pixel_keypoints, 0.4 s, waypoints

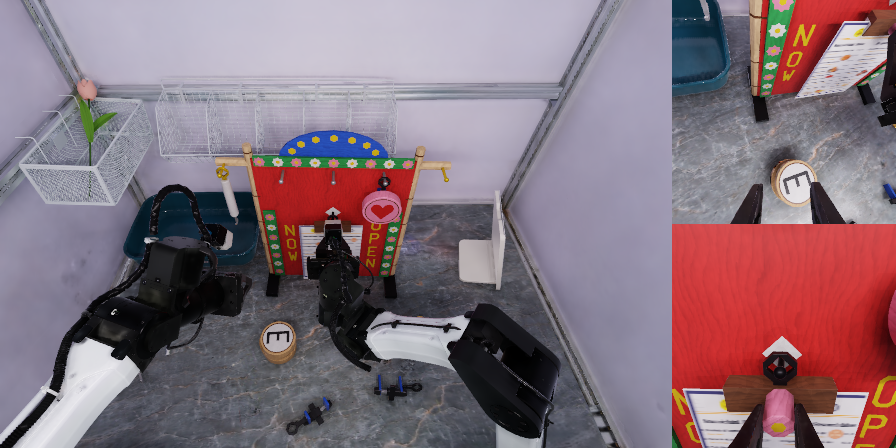R -7 25 752, -3 -76 65, 100 -1 3, 18. L -183 111 662, 28 -6 96, 96 4 -27, 32. Camera 817, 2 -67 -75

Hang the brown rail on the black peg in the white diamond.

R496587519490516517502516516 L362613500417590499390586501
